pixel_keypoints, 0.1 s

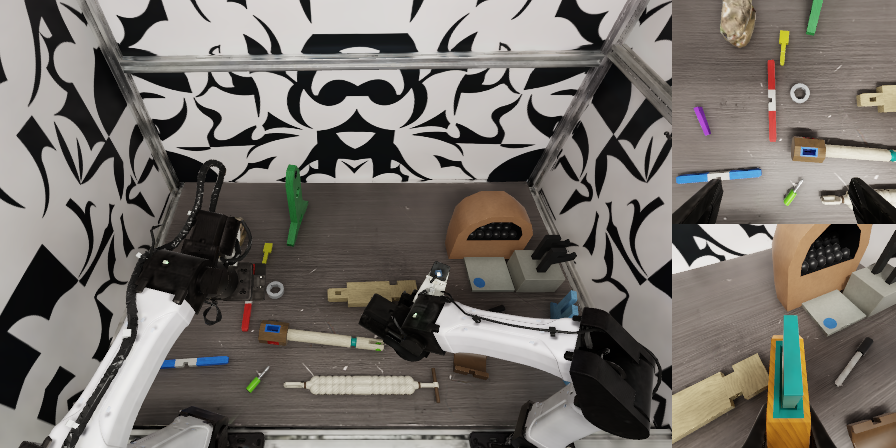R 200 159 821, 39 -24 89, 89 36 -30, 20. L -196 116 748, 1 19 98, 100 0 -1, 90. Camera 882, 0 -63 -78

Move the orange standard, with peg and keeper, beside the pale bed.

R588659487595613484607620488 L381584500429588500371588500
